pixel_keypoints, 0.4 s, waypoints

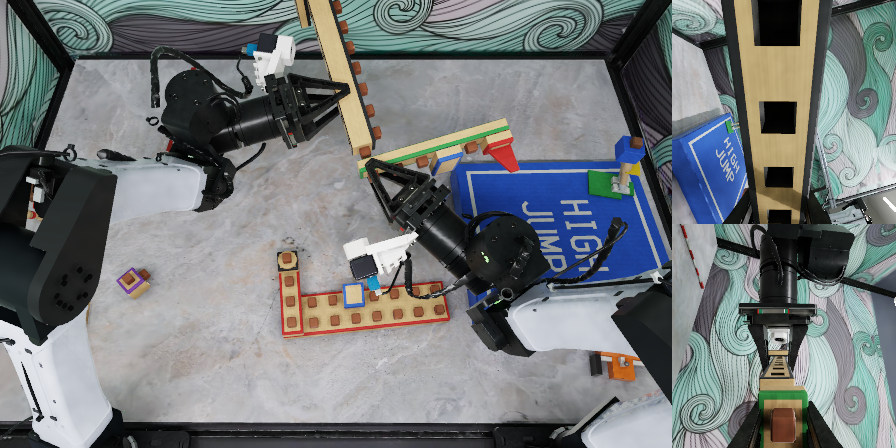R 49 -67 592, -71 -68 17, -6 -18 -98, 31. L 5 -168 620, 96 -27 0, -6 -20 -98, 31. Camera 717, 0 -45 -89

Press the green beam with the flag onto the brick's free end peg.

R606512508536422498536408520 L417346497503299508505319487
